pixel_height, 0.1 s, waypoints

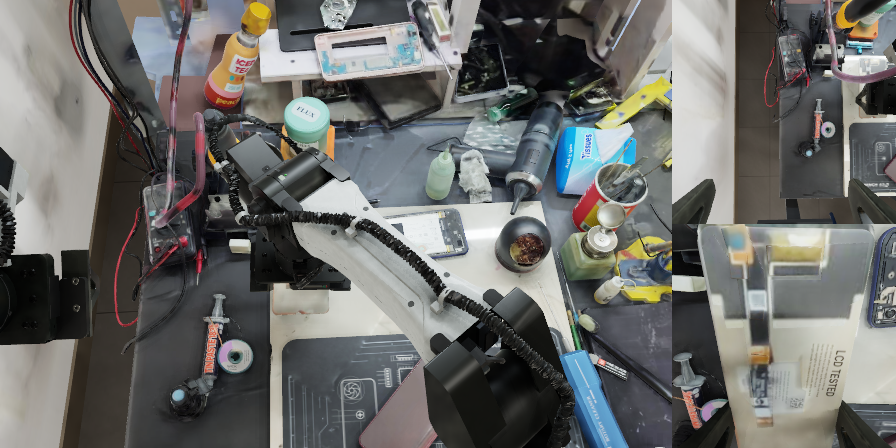R -45 736 308, -4 100 5, 100 4 3, 70. L -262 507 205, 0 88 47, 100 -1 3, 94. Camera 811, 0 88 47, 100 0 0

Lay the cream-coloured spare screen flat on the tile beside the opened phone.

R303281051498497497489
